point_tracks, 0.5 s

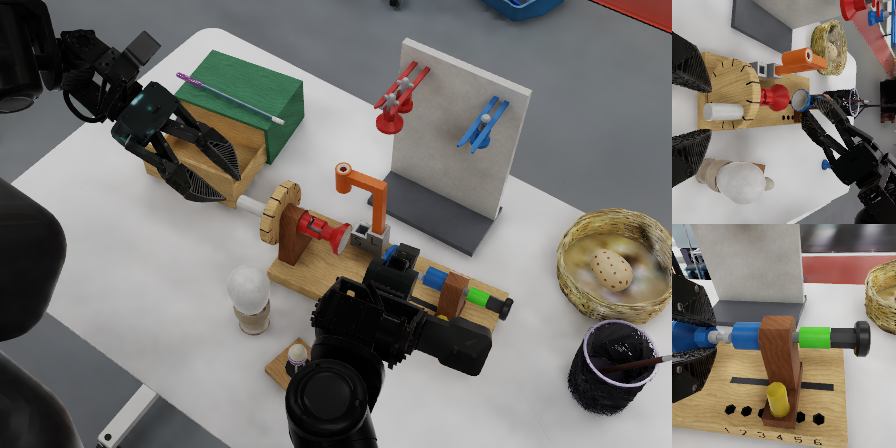R 89 59 1028, 25 -18 95, -30 92 25, 19. L -146 -50 1061, 75 64 20, -47 71 -53, 35. Camera 967, 0 -59 -81
0: (386.7, 293.4, 0.914)
1: (409.1, 255.8, 1.023)
2: (399.3, 282.8, 1.033)
10: (156.7, 127.9, 1.037)
11: (215.9, 201.1, 1.046)
12: (238.1, 173.0, 1.075)

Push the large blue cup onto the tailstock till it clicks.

0: (402.3, 297.5, 0.912)
1: (422.0, 266.4, 1.023)
2: (416.9, 280.2, 1.029)
10: (156.8, 127.9, 1.037)
11: (215.9, 201.2, 1.046)
12: (238.4, 172.7, 1.076)
